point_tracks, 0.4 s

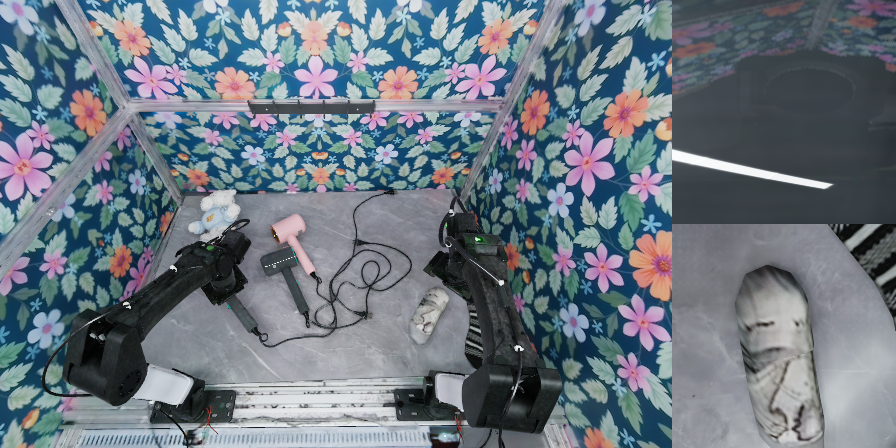R 297 156 767, 17 46 87, 72 55 -43, 89. L -309 198 838, -21 49 85, 73 -50 47, 33. Camera 883, 1 -62 -78
0: (459.3, 268.9, 0.662)
1: (432.4, 271.1, 0.790)
2: (469.5, 297.9, 0.743)
10: (222.4, 279.9, 0.736)
11: (235.4, 288.1, 0.850)
12: (218.6, 299.4, 0.826)

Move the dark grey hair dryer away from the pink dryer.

0: (458.8, 267.5, 0.666)
1: (432.2, 269.7, 0.794)
2: (469.7, 296.3, 0.747)
10: (220.2, 278.3, 0.724)
11: (229.1, 288.1, 0.834)
12: (222.7, 292.5, 0.825)
